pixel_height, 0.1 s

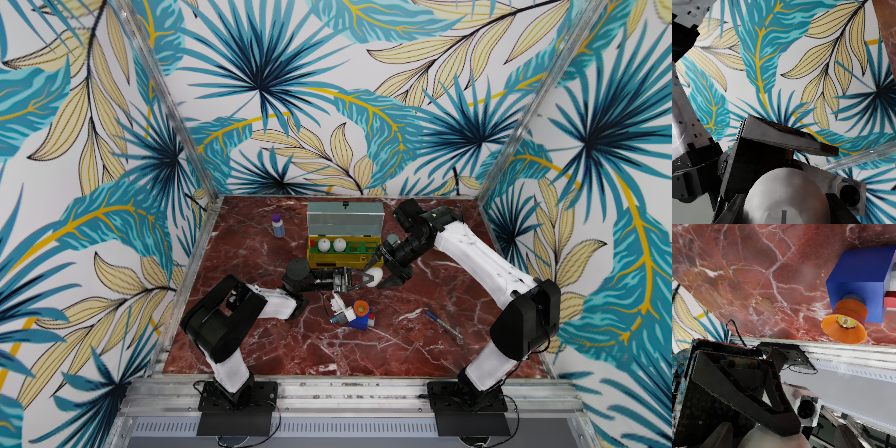R 107 672 353, -66 72 -23, 69 46 -56, 58. L 94 665 345, 99 -12 -1, 11 87 48, 44. Camera 889, 1 78 62, 100 -1 0

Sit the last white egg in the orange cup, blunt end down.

R374276227503499502501 L369279224500500500496
